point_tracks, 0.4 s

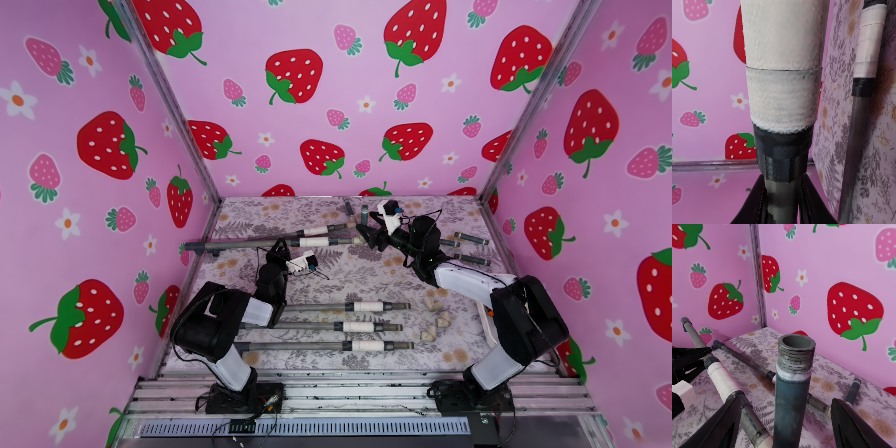R 92 -7 849, -77 -44 47, 64 -57 52, 67. L -174 64 920, -3 -73 68, 3 68 73, 22. Camera 894, -2 -64 -77
0: (402.1, 240.5, 0.793)
1: (358.2, 230.0, 0.827)
2: (375.2, 213.6, 0.871)
10: (278.2, 275.4, 0.838)
11: (283.3, 247.7, 0.935)
12: (281.2, 239.6, 0.905)

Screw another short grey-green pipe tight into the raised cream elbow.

0: (398.8, 237.9, 0.802)
1: (358.5, 224.8, 0.843)
2: (369.4, 214.9, 0.874)
10: (278.2, 275.4, 0.838)
11: (282.8, 245.7, 0.927)
12: (281.7, 241.8, 0.913)
